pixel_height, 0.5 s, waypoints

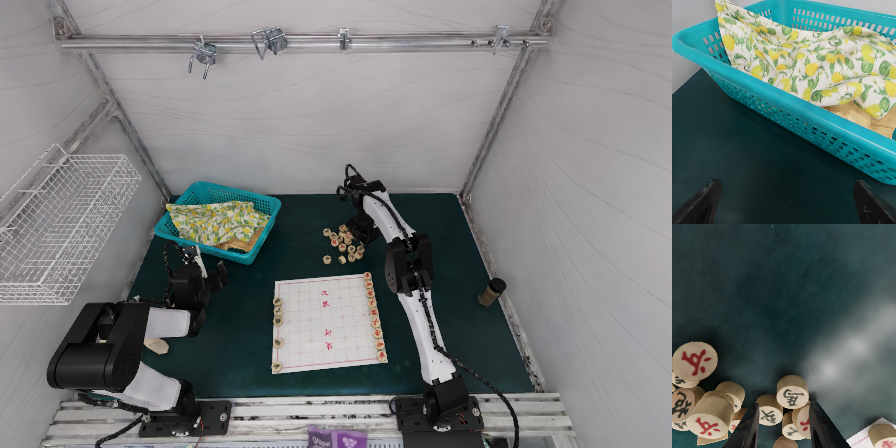R 86 833 621, -1 100 5, 63 5 -78, 35. L -391 793 496, -23 42 88, 97 -1 26, 93. Camera 872, 0 77 64, 100 0 0

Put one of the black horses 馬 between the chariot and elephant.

R362247019494500499499 L205268079500500500500
